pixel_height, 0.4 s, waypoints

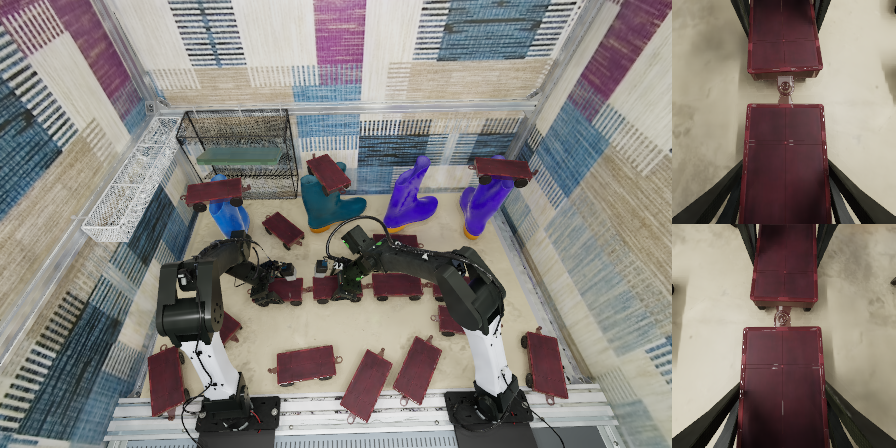R -20 835 433, -61 79 -5, -7 1 100, 75. L -179 838 427, 59 81 0, 2 -1 -100, 75. Camera 879, -1 78 63, 100 2 0

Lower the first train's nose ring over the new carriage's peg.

R334287044500500500492 L282289041501501499489
